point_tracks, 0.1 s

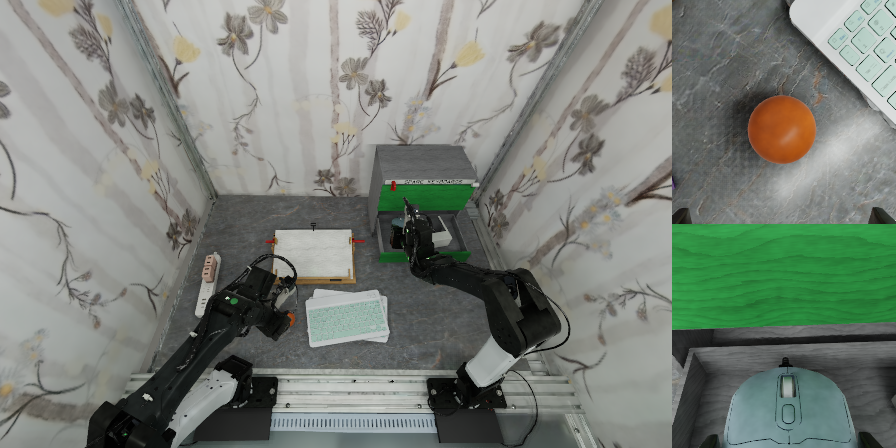R 226 12 929, -3 -44 90, 100 1 4, 61. L -171 267 776, 19 40 90, 79 48 -38, 80. Camera 878, 2 -63 -78
0: (412.3, 245.6, 0.821)
1: (390.7, 227.5, 0.928)
2: (414.2, 227.8, 0.931)
10: (256.5, 313.9, 0.669)
11: (288.4, 329.2, 0.757)
12: (263.6, 307.6, 0.796)

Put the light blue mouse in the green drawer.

0: (412.3, 249.5, 0.834)
1: (391.5, 232.8, 0.943)
2: (413.1, 232.7, 0.946)
10: (256.5, 313.9, 0.669)
11: (288.4, 329.2, 0.757)
12: (263.6, 307.6, 0.795)
